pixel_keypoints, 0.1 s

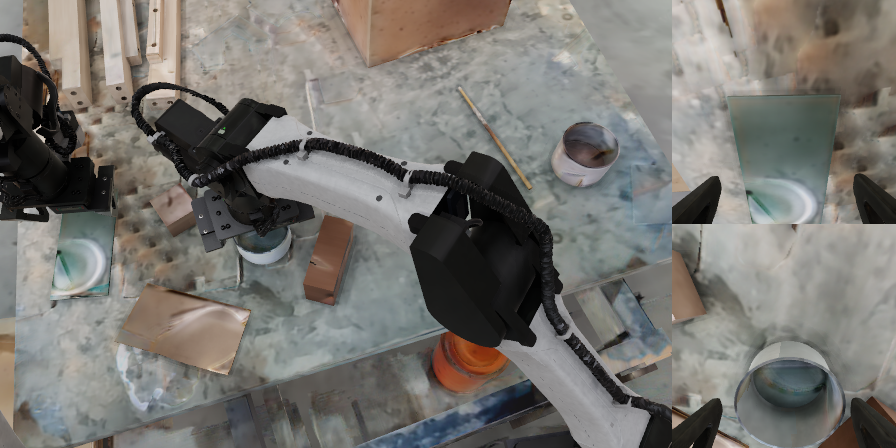R -107 -1 745, -6 28 96, 94 -31 15, 94. L -363 -18 775, 1 41 91, 100 -8 3, 93. Camera 718, -2 -45 -89

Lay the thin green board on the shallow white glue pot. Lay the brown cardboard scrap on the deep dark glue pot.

R410423410364489418454447433 L201418500287477500202486500
